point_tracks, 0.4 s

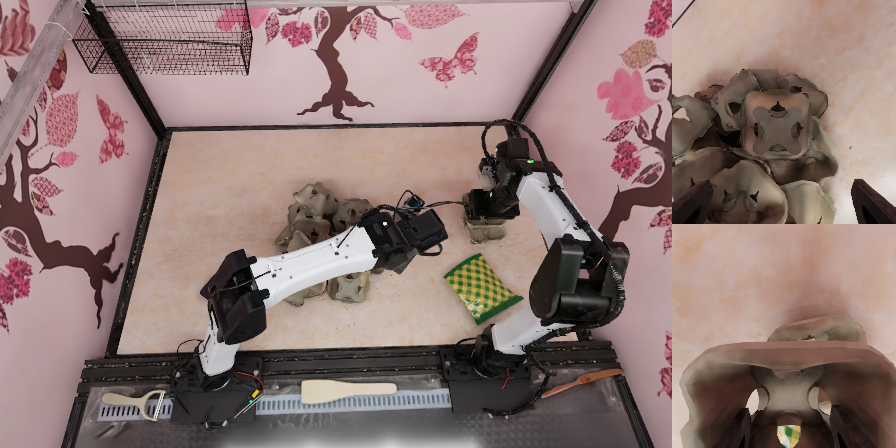R 364 -26 931, -1 28 96, 100 -2 2, 52. L 97 31 828, 0 -11 99, 80 60 7, 92. Camera 917, 0 -49 -87
0: (502.2, 197.0, 0.815)
1: (467.0, 214.0, 0.930)
2: (495.4, 213.4, 0.931)
10: (387.0, 247.1, 0.709)
11: (399.4, 252.7, 0.832)
12: (359.7, 222.6, 0.824)

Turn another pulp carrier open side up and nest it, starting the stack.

0: (502.8, 196.3, 0.814)
1: (464.5, 212.9, 0.929)
2: (498.3, 212.3, 0.931)
10: (385.9, 248.4, 0.716)
11: (395.2, 254.3, 0.841)
12: (356.6, 223.7, 0.829)
